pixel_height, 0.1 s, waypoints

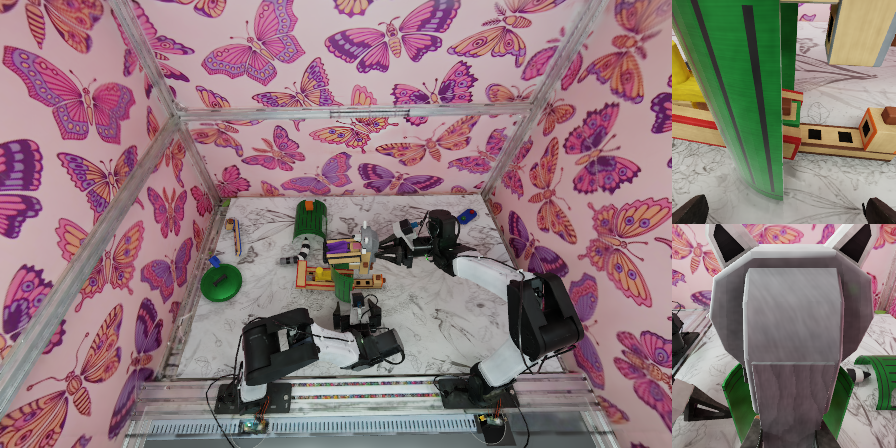R 113 671 438, -99 12 -1, -1 2 100, 28. L 47 826 343, -11 33 94, 99 0 11, 92. Camera 888, -1 78 62, 100 1 0

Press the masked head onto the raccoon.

R374255191502500501473 L352304061502499503499
